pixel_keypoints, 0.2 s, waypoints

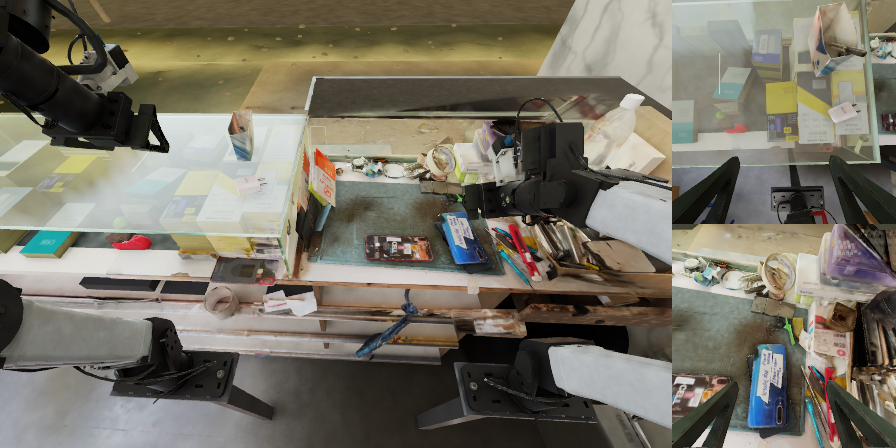R 324 -51 568, 7 -6 100, 99 -11 -8, 92. L -328 -129 437, 5 19 98, 100 5 -6, 92. Camera 549, -2 -64 -77

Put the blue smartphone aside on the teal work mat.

R675488528617485522670476520
